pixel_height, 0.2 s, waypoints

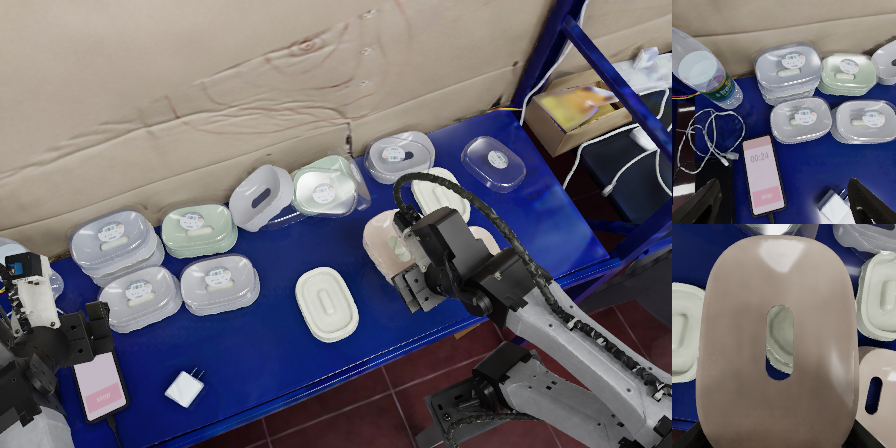R 135 804 327, -23 87 43, 84 -4 55, 80. L -361 698 218, -15 75 64, 98 0 22, 91. Camera 922, 0 89 46, 100 0 0

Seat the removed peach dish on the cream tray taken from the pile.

R401272122509515504494 L069317223500500500499
